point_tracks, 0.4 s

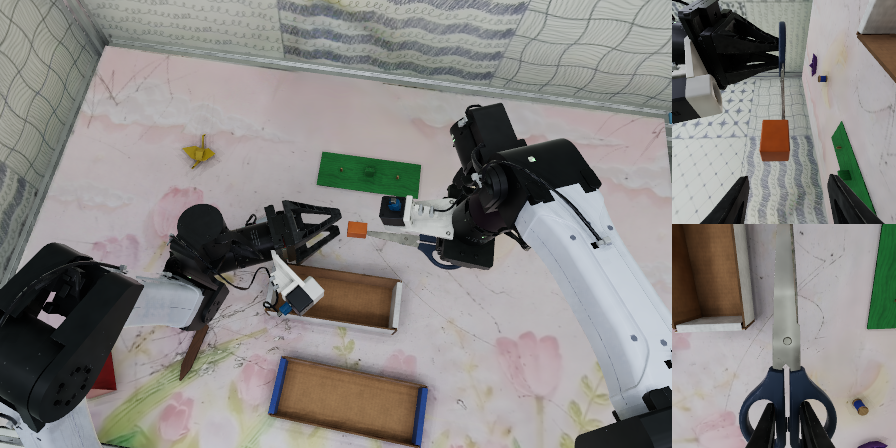R 156 28 673, -16 32 94, 18 -92 34, 18. L -8 1 693, 96 -25 14, -4 37 93, 59. Camera 767, 1 -35 -94
0: (483.2, 215.6, 0.561)
1: (443.9, 255.9, 0.667)
2: (446.4, 231.2, 0.680)
10: (250.3, 245.7, 0.676)
11: (329.6, 234.1, 0.730)
12: (331.2, 214.1, 0.657)

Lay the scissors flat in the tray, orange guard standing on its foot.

0: (482.3, 216.6, 0.561)
1: (443.4, 255.4, 0.667)
2: (445.5, 234.8, 0.678)
10: (249.2, 244.9, 0.669)
11: (329.7, 232.9, 0.722)
12: (330.9, 213.4, 0.647)
